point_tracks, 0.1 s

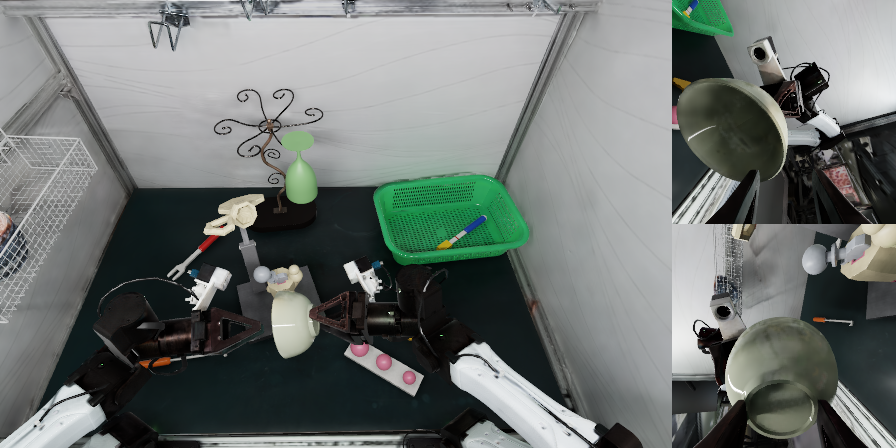R -27 169 692, -97 5 23, 22 50 84, 53. L -135 172 641, 99 -9 10, 7 -35 -94, 44. Camera 878, 0 -65 -76
0: (388.2, 319.2, 0.665)
1: (315.5, 312.1, 0.661)
2: (325.7, 324.5, 0.722)
10: (179.3, 336.6, 0.628)
11: (251.6, 326.2, 0.611)
12: (256.7, 329.9, 0.671)

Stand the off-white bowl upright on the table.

0: (388.3, 319.2, 0.664)
1: (318.6, 315.8, 0.678)
2: (323.0, 321.1, 0.705)
10: (179.9, 336.7, 0.627)
11: (252.0, 325.6, 0.609)
12: (257.3, 327.4, 0.670)
